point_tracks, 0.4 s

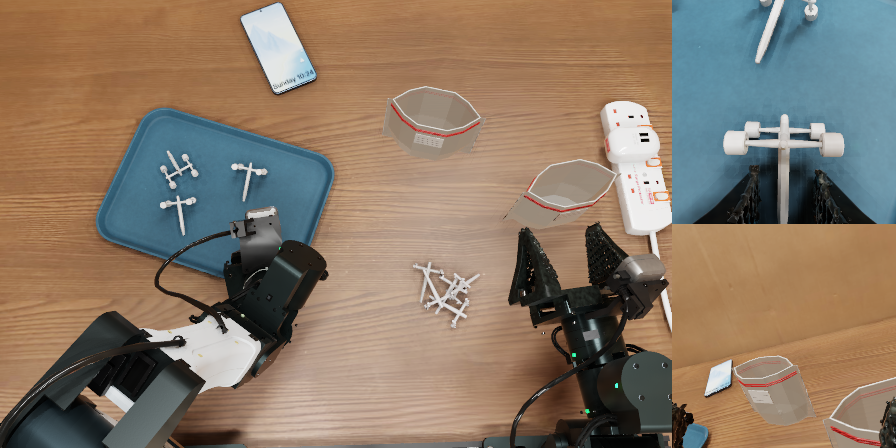R 253 17 727, -17 -93 31, 93 -4 37, 86. L -103 37 919, -11 -46 88, 99 -14 5, 25. Camera 900, 0 -32 -95
0: (593.5, 345.1, 0.690)
1: (523.3, 241.3, 0.708)
2: (598.6, 236.4, 0.747)
10: (264.9, 297.2, 0.813)
11: (279.3, 247.9, 0.920)
12: (247.7, 252.4, 0.918)

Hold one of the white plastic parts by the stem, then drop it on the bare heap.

0: (593.6, 345.1, 0.689)
1: (523.4, 241.3, 0.708)
2: (598.7, 236.4, 0.747)
10: (263.9, 297.9, 0.814)
11: (277.7, 248.8, 0.921)
12: (246.9, 253.3, 0.918)
